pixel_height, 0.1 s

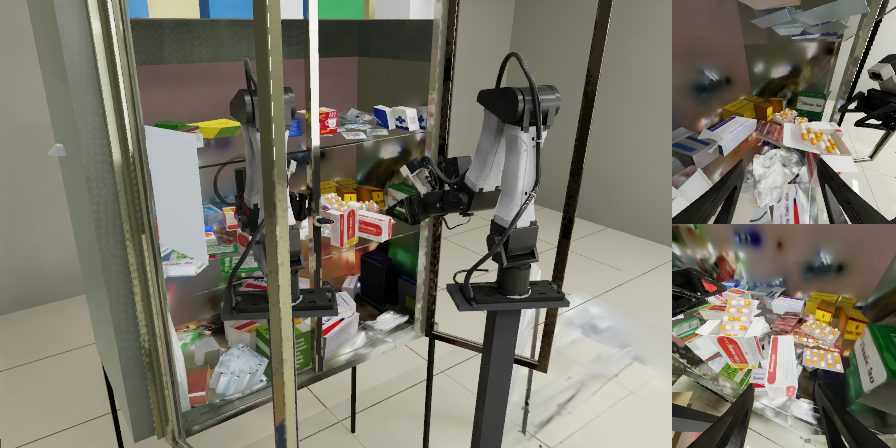R 152 433 1224, -77 30 56, 59 1 81, 61. L -83 401 1206, 62 6 78, 78 -1 -62, 70. Camera 525, 0 36 93, 100 0 0

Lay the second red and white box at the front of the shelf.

done
